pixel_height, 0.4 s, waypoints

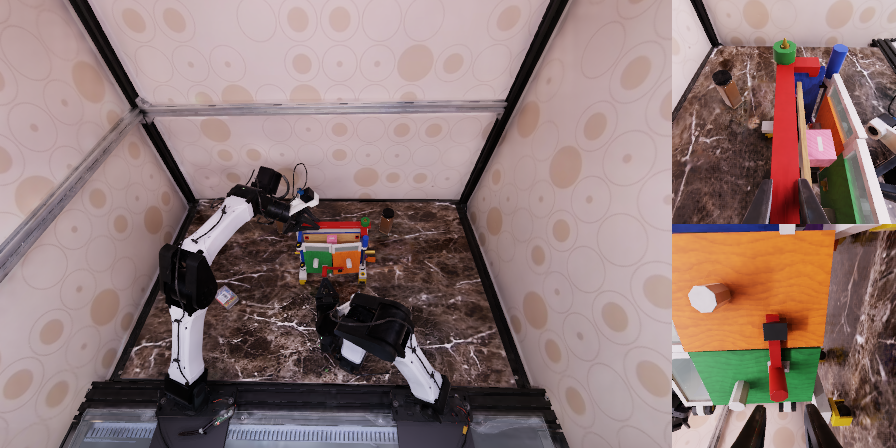R -41 797 424, -9 3 100, -3 100 -4, 27. L -71 661 555, 86 51 0, 0 1 -100, 20. Camera 885, -1 77 64, 100 1 0

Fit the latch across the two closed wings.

R326284095501502503501 L316224225499501500480
